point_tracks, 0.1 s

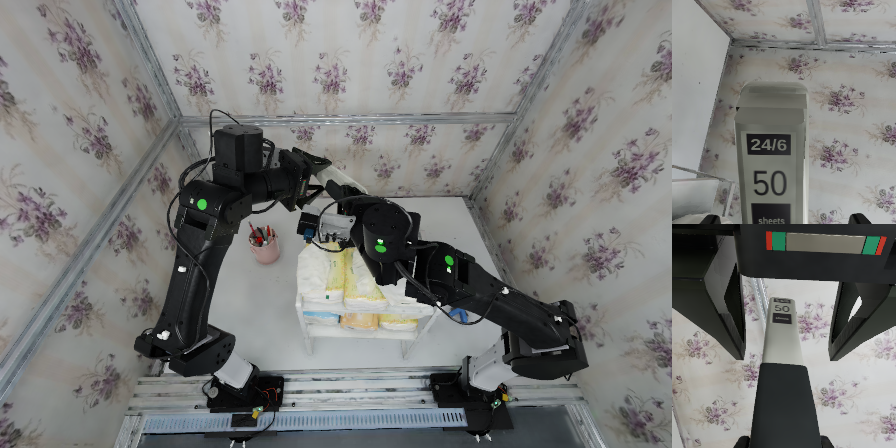R 16 -53 529, -35 -66 66, 24 -75 -62, 29. L -30 -100 564, 72 -25 64, 27 -75 -60, 57. Camera 876, 1 -64 -77
0: (371.6, 239.8, 0.449)
1: (341.2, 206.6, 0.544)
2: (347.9, 185.9, 0.513)
10: (270.7, 184.9, 0.487)
11: (326.3, 158.8, 0.541)
12: (317.4, 191.0, 0.587)

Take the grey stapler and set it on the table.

0: (374.5, 243.5, 0.444)
1: (345.5, 203.2, 0.529)
2: (348.3, 194.8, 0.517)
10: (266.7, 186.7, 0.482)
11: (323.5, 160.8, 0.536)
12: (314.5, 193.3, 0.582)
